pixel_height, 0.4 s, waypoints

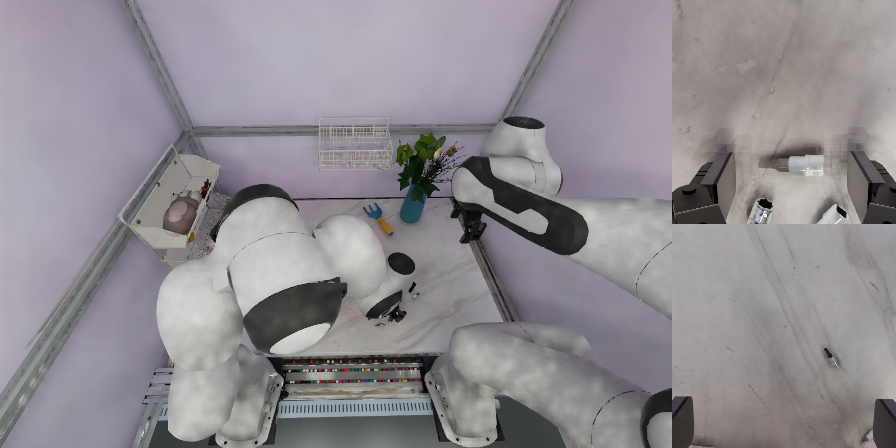R 356 574 455, 0 100 1, 0 1 -100, 85. L 162 871 320, 0 100 0, 75 0 -66, 54. Camera 893, 0 77 63, 100 0 0

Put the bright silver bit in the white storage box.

L383312021500500500501
